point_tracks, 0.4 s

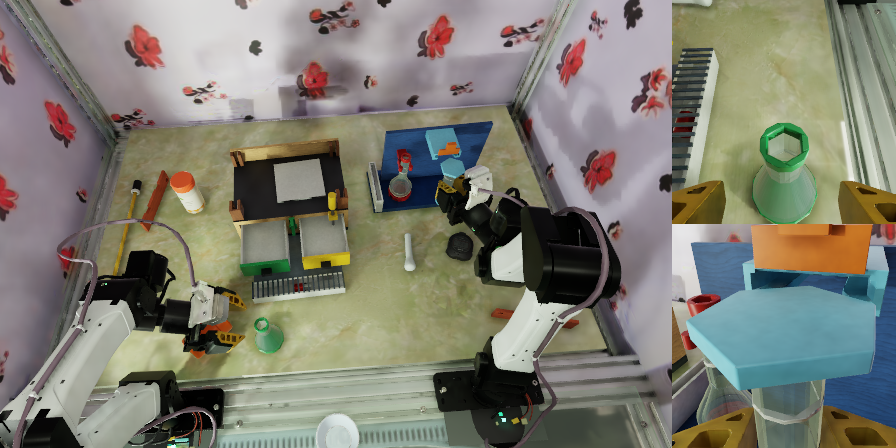R 248 -91 891, -44 -72 53, 89 -39 22, 25. L -177 182 740, 87 21 44, 7 85 -53, 50. Camera 841, -2 -52 -85
0: (482.5, 222.0, 0.828)
1: (439.4, 186.7, 0.887)
2: (456.3, 179.3, 0.896)
10: (170.6, 316.2, 0.687)
11: (238.3, 342.1, 0.722)
12: (240.5, 304.9, 0.759)

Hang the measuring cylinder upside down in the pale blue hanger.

0: (481.2, 218.9, 0.832)
1: (442.8, 182.1, 0.893)
2: (450.3, 178.8, 0.898)
10: (170.6, 316.2, 0.687)
11: (238.3, 342.3, 0.721)
12: (240.5, 304.8, 0.759)
